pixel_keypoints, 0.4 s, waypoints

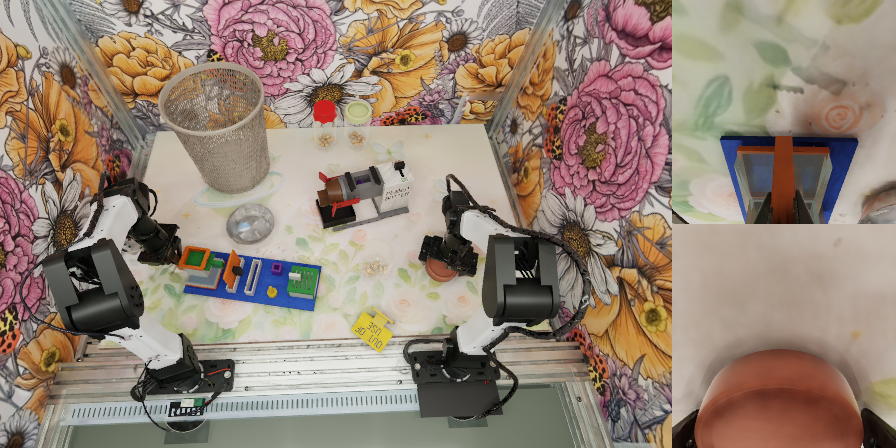R 282 112 1005, 0 52 86, 94 29 -18, 95. L -396 88 945, 16 53 83, 15 -85 51, 12. Camera 937, 0 -51 -86

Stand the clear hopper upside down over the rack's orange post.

R618530501586552500625572502 L315515505343546502341556509
